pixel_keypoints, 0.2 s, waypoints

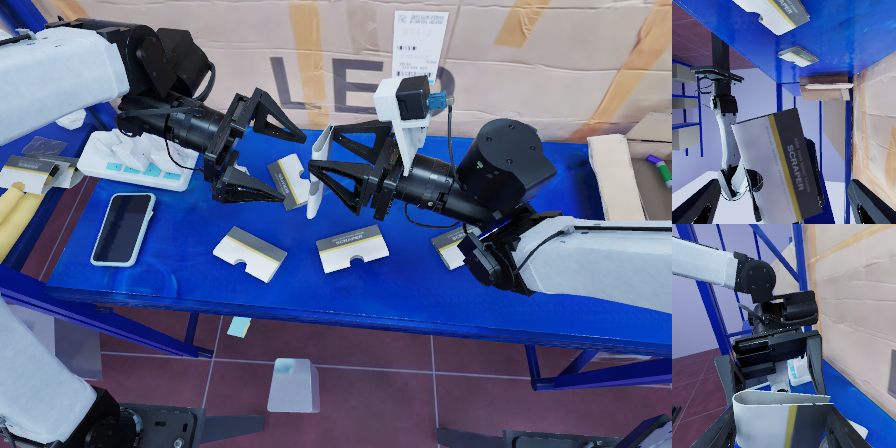R -8 -87 418, -93 -33 13, 34 -74 58, 62. L -64 -77 459, 91 36 21, 24 -87 43, 95. Camera 559, -3 -47 -88

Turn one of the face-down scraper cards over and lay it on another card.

R591424458478404441496340406 L360355483466361478439466467
